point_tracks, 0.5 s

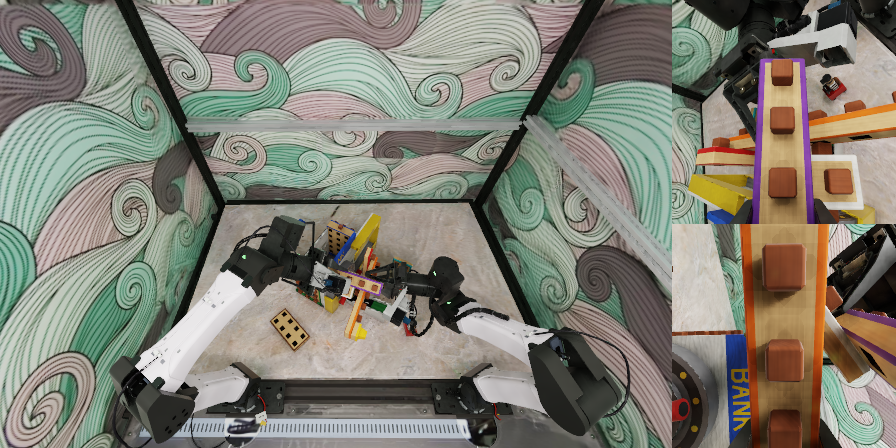R 89 143 713, -99 -11 11, -1 -67 -74, 31. L 12 127 657, 82 27 51, -29 96 -4, 31. Camera 876, -1 -65 -76
0: (415.9, 284.1, 0.700)
1: (368.9, 282.9, 0.732)
2: (370.5, 272.9, 0.694)
10: (297.1, 267.1, 0.596)
11: (337.9, 286.3, 0.656)
12: (343.9, 266.1, 0.658)

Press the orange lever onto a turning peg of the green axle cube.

0: (415.8, 283.3, 0.700)
1: (369.3, 279.1, 0.722)
2: (369.9, 275.1, 0.707)
10: (299.9, 269.1, 0.591)
11: (343.6, 282.3, 0.648)
12: (346.0, 274.3, 0.648)
